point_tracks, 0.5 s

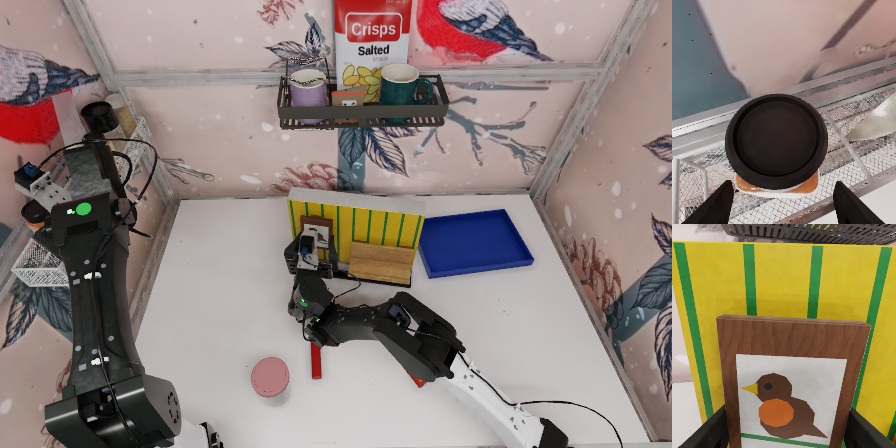R -47 35 940, 15 -83 53, 99 10 -12, 76. L -465 8 669, -80 11 59, 36 -70 62, 72. Camera 888, -1 -65 -76
0: (306.9, 283.7, 0.876)
1: (297.0, 236.1, 0.946)
2: (336.1, 240.5, 0.934)
10: (95.7, 220.3, 0.598)
11: (85.8, 210.7, 0.697)
12: (43.6, 248.3, 0.641)

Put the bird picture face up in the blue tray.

0: (306.9, 283.8, 0.876)
1: (299.7, 236.6, 0.945)
2: (333.2, 240.2, 0.935)
10: (122.2, 260.8, 0.552)
11: (133.2, 231.3, 0.666)
12: (79.1, 263.1, 0.622)
